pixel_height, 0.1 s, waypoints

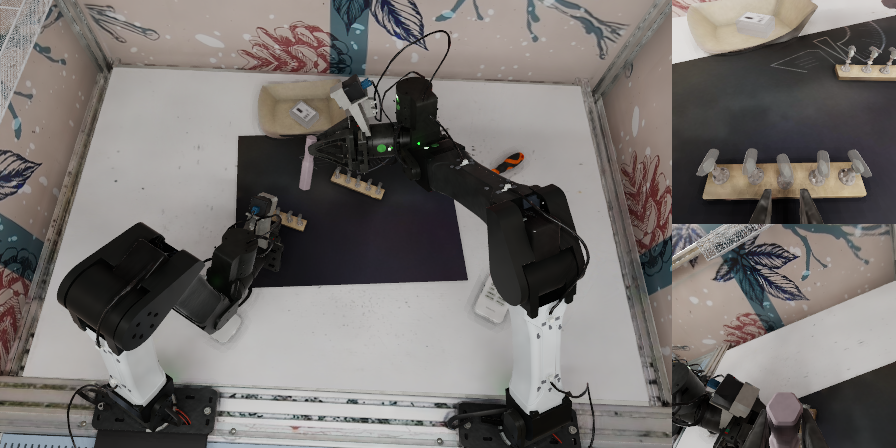R -22 704 468, -99 11 -5, 1 44 90, 19. L -106 864 395, 32 44 84, 93 0 -36, 17. Camera 891, 2 91 42, 100 -2 0

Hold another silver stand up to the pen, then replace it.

R316147187500500500487 L274222031501499500502
